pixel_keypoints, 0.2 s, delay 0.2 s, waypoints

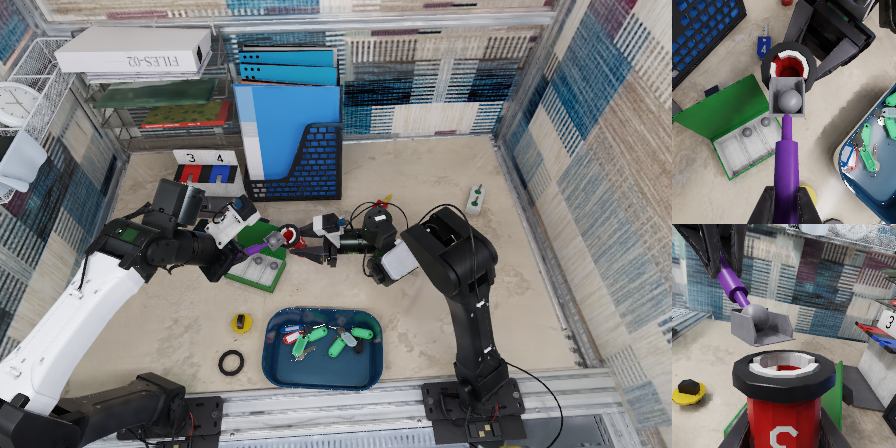R -89 40 877, -100 1 -5, -3 -91 41, 40. L -185 57 770, 45 14 88, 65 63 -43, 16. Camera 889, 0 -56 -83

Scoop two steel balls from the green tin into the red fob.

R514527500460533509460521490 L359534495408550502402540493
